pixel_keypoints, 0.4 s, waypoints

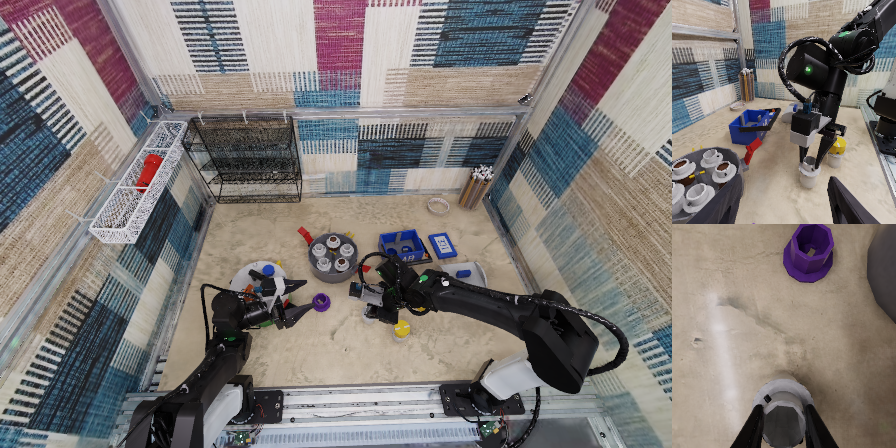R 100 248 839, -47 47 75, 18 -78 60, 30. L -76 177 734, 93 -30 21, 36 73 -58, 63. Camera 882, -1 -63 -78

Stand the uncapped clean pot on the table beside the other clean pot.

R559612508532639510533621500 L423634501475634496465587505
